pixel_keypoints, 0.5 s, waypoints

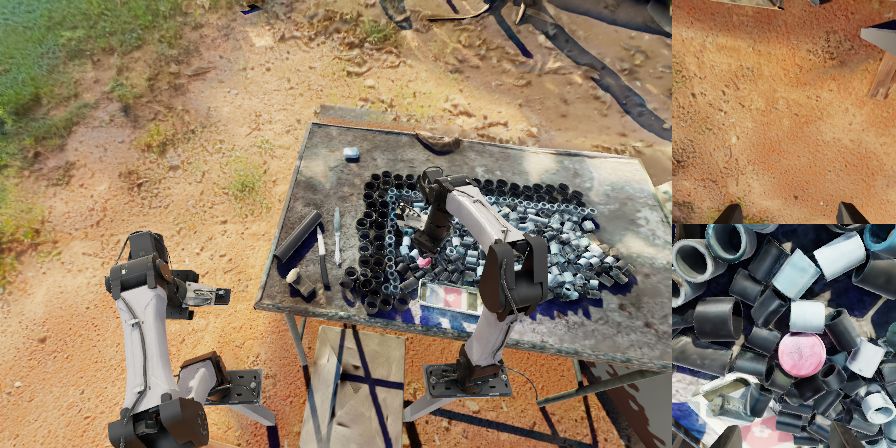R 253 68 976, 0 59 81, 64 -62 46, 48. L -335 177 822, 2 35 94, -2 94 -35, 51. Camera 955, 0 -55 -83

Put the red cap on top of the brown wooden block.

R599499519586551515598522520 L333600500354639498359589501
